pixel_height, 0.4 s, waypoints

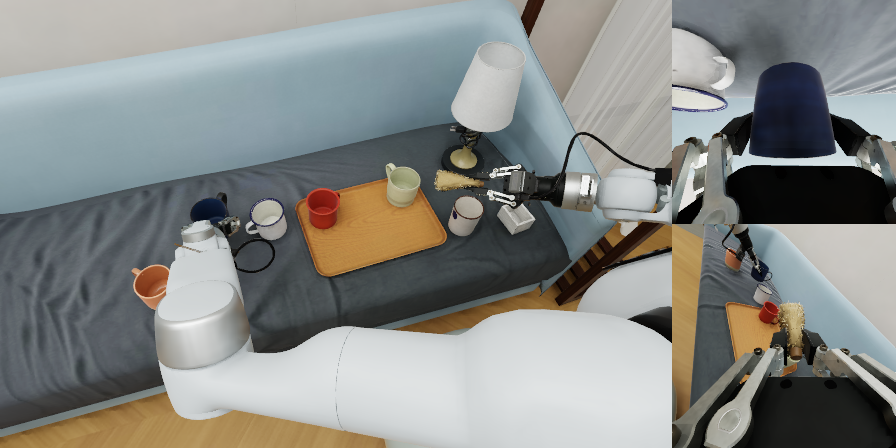R 285 704 571, -88 31 35, 14 -55 83, 21. L -312 860 574, -23 65 72, -96 -5 -27, 88. Camera 974, 0 84 55, 100 0 0

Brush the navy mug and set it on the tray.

R466183270500500500479 L254200169509525532460
